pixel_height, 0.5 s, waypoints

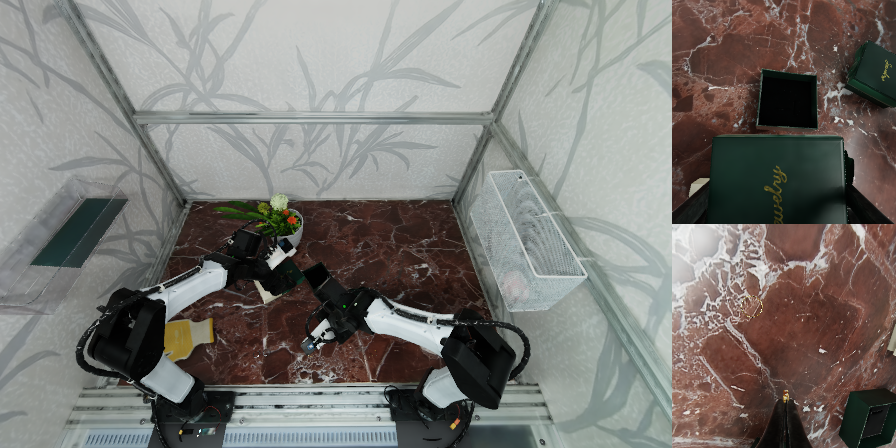R -25 836 300, -38 91 14, -61 -36 70, 3. L -152 802 449, 59 75 29, 58 -15 -80, 85. Camera 905, 0 77 63, 100 0 0

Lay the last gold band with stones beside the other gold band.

R323348052513494525498 L299271083498505494497
